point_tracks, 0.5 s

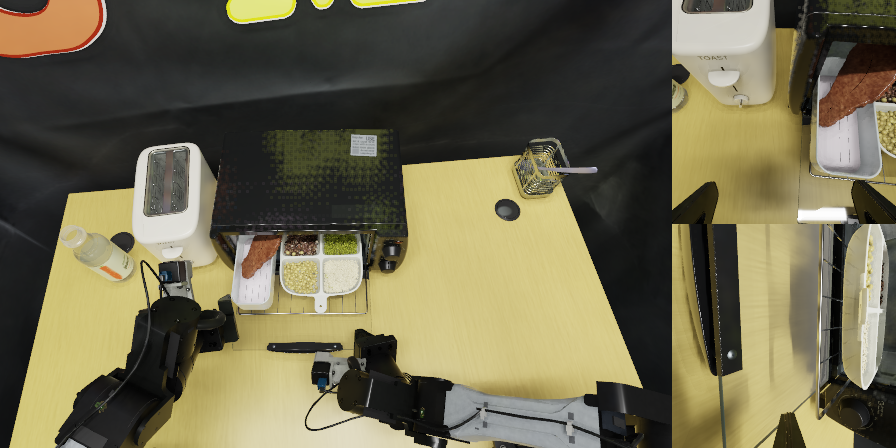R 46 208 752, -30 -39 87, -1 -91 -41, 1. L -226 134 662, -6 -33 94, 99 -11 2, 92. Camera 835, -1 -44 -90
0: (386.4, 380.6, 0.647)
1: (360.3, 338.7, 0.756)
2: (360.5, 329.8, 0.748)
10: (177.4, 350.3, 0.549)
11: (234.0, 300.7, 0.663)
12: (166.6, 308.5, 0.661)

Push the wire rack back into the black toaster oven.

0: (386.5, 380.7, 0.647)
1: (360.3, 338.8, 0.756)
2: (360.5, 329.7, 0.748)
10: (144.8, 366.4, 0.531)
11: (211.9, 315.9, 0.645)
12: (142.7, 319.7, 0.645)
